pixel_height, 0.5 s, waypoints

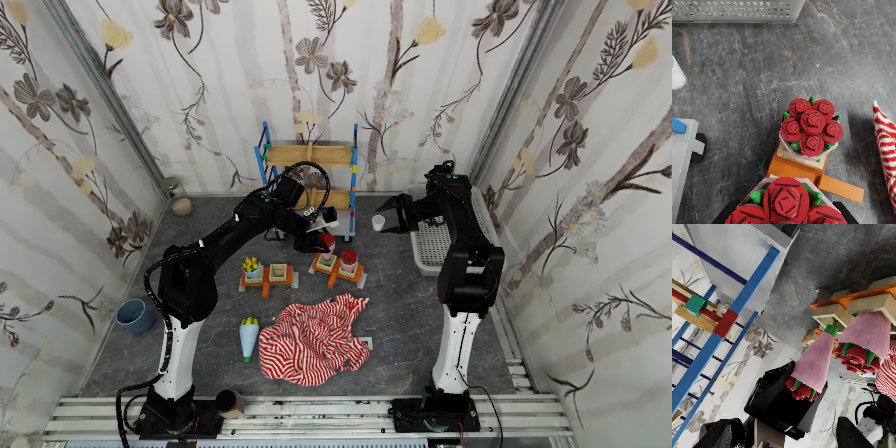R 133 687 576, -81 57 15, 18 49 -85, 54. L -31 735 533, 72 70 0, 0 0 -100, 49. Camera 891, 0 77 63, 100 0 0

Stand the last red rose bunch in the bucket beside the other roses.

R383220204500500500501 L327252103500500501489
